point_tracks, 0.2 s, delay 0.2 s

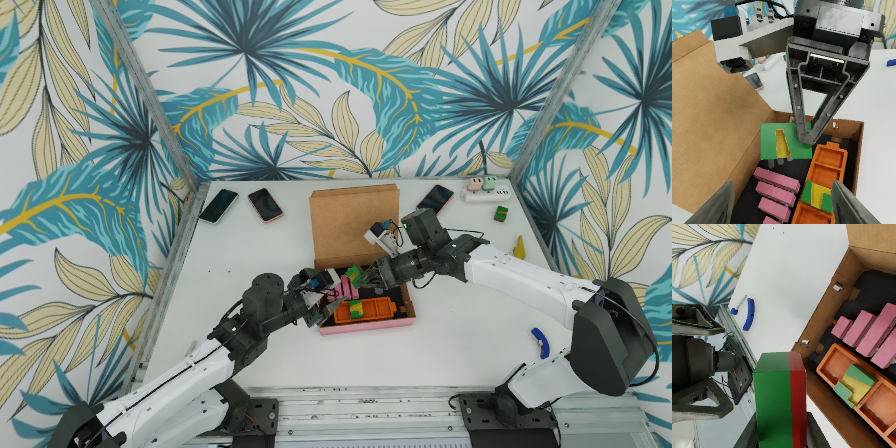R 68 131 762, -81 39 45, 50 5 86, 26. L -3 138 735, 78 -27 56, 51 80 -32, 64. Camera 859, -2 -62 -78
0: (412.9, 263.7, 0.708)
1: (361.1, 282.0, 0.742)
2: (369.6, 280.0, 0.782)
10: (288.0, 308.4, 0.668)
11: (344.4, 302.6, 0.722)
12: (325.3, 270.2, 0.749)

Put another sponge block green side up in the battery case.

0: (412.4, 263.2, 0.708)
1: (361.5, 281.3, 0.746)
2: (368.5, 279.6, 0.778)
10: (288.1, 308.5, 0.669)
11: (344.5, 302.9, 0.722)
12: (325.3, 270.3, 0.750)
